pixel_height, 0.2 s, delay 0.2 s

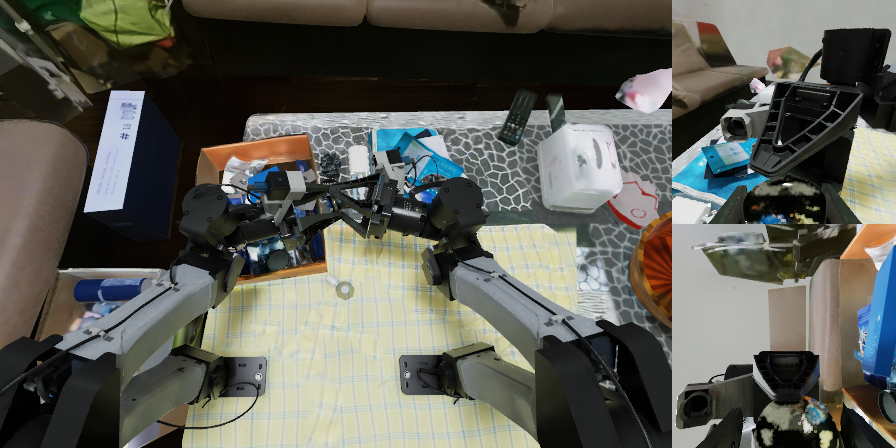R 2 482 225, -97 1 25, 1 100 -3, 64. L -6 478 217, 96 0 27, 27 -2 -96, 47. Camera 698, 0 93 36, 100 0 0

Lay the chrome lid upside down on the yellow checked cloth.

R337200216500500500500 L332204217500499500493
